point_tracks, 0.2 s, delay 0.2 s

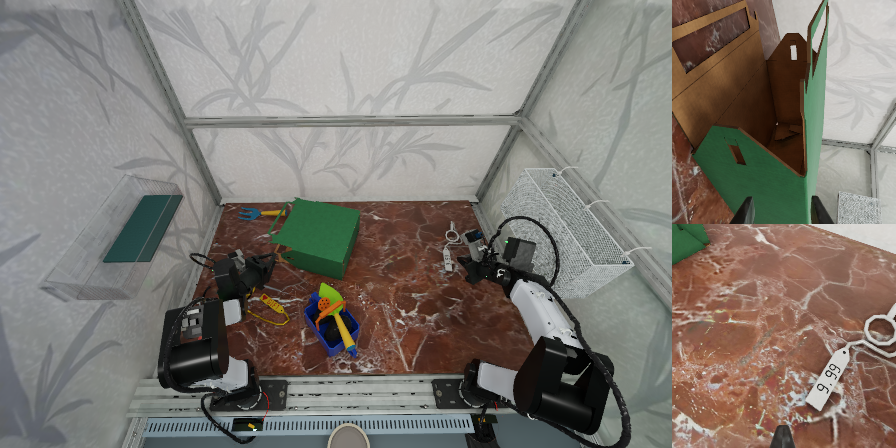R 387 111 858, -33 -14 93, 89 -38 26, 0. L -207 114 900, 48 -46 74, 16 -79 -59, 31. Camera 882, -1 -65 -76
0: (493.7, 271.3, 0.746)
1: (457.8, 261.1, 0.855)
2: (462.8, 258.4, 0.861)
10: (246.0, 281.9, 0.811)
11: (272.8, 253.4, 0.885)
12: (272.4, 264.5, 0.915)

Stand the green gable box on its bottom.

0: (492.1, 271.6, 0.749)
1: (455.5, 261.9, 0.856)
2: (460.3, 259.3, 0.862)
10: (243.4, 280.5, 0.815)
11: (268.5, 248.5, 0.874)
12: (270.6, 258.6, 0.909)
